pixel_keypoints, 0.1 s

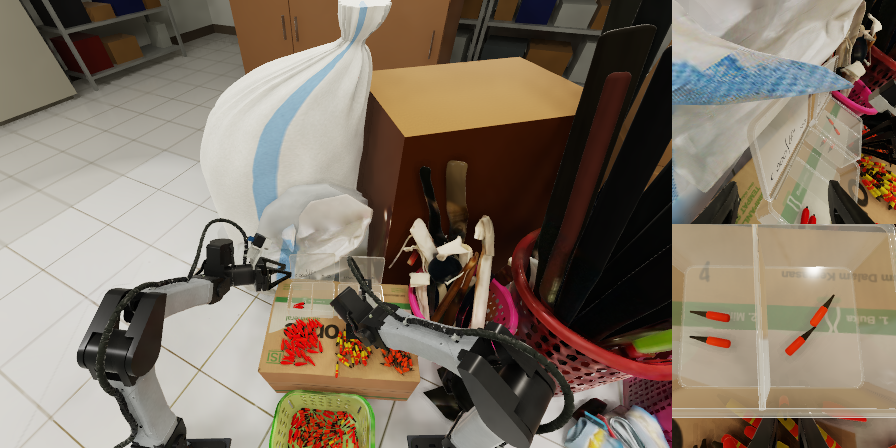R 80 273 823, 6 23 97, 100 0 -6, 16. L -149 136 861, 91 -3 41, 41 23 -88, 59. Camera 800, -2 -70 -71

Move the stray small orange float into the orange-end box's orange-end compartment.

R531653501523646500533646502 L406576500452579495445561504
